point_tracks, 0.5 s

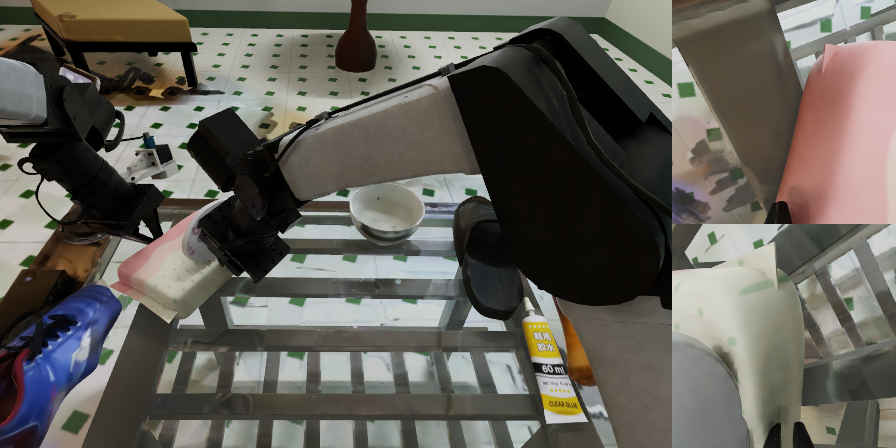R -148 54 575, -44 45 78, 71 70 0, 9. L -267 23 615, 30 60 74, 91 5 -41, 0. Camera 480, 3 -73 -69
0: (254.1, 224.4, 0.481)
1: (222.5, 255.7, 0.575)
2: (237.3, 270.2, 0.575)
10: (97.8, 185.4, 0.526)
11: (161.6, 239.8, 0.610)
12: (151.7, 239.0, 0.619)

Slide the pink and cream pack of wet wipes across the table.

0: (244.9, 218.9, 0.480)
1: (215.0, 251.9, 0.574)
2: (229.6, 266.1, 0.574)
10: (105.8, 182.4, 0.516)
11: (172.5, 233.9, 0.604)
12: (162.4, 232.9, 0.613)
